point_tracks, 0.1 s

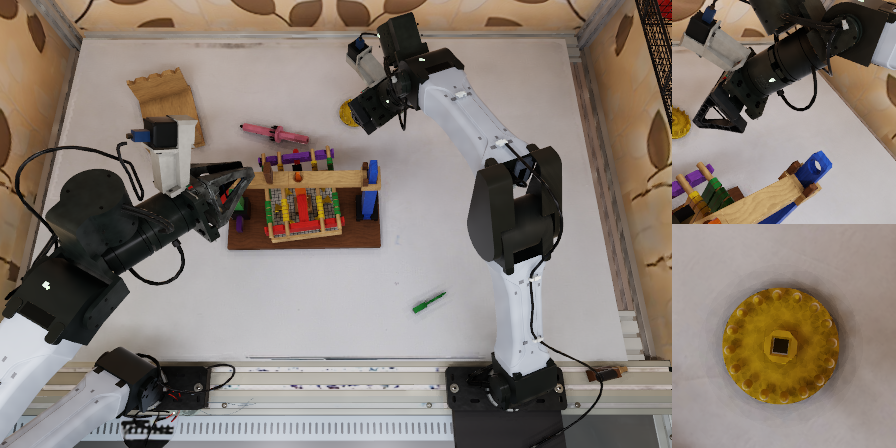R 72 -229 895, -29 -4 96, 77 -61 21, 81. L -124 -66 596, 71 -53 46, 69 39 -62, 23. Camera 856, 0 -33 -94
0: (398.8, 91.9, 0.780)
1: (353.1, 121.0, 0.884)
2: (392.1, 92.1, 0.905)
10: (158.0, 221.8, 0.541)
11: (249.7, 178.1, 0.583)
12: (231.3, 167.6, 0.609)

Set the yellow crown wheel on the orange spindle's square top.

0: (398.7, 96.9, 0.794)
1: (354.8, 127.6, 0.899)
2: (393.2, 98.5, 0.921)
10: (162.3, 235.0, 0.558)
11: (254.0, 203.5, 0.611)
12: (236.6, 194.0, 0.639)
